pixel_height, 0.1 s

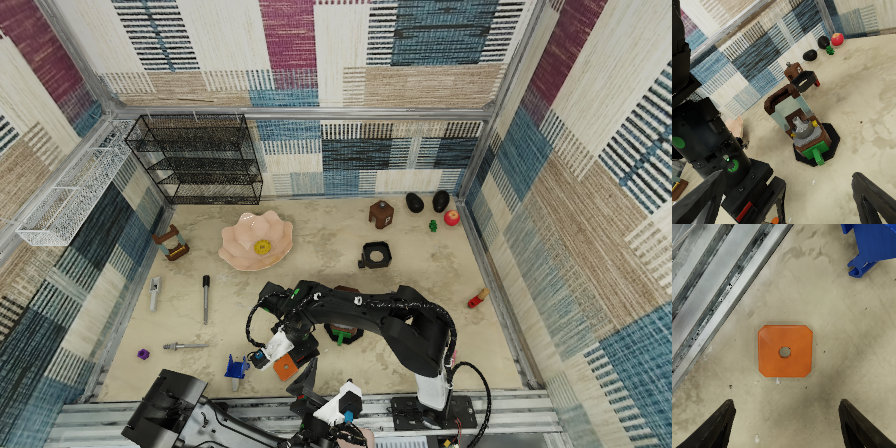R -123 827 262, -22 96 -18, -62 0 78, 74. L -19 707 178, 26 16 95, 76 57 -31, 90. Camera 893, -1 77 64, 100 1 0

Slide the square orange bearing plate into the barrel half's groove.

R292353058503499498499 L331374186500500500501
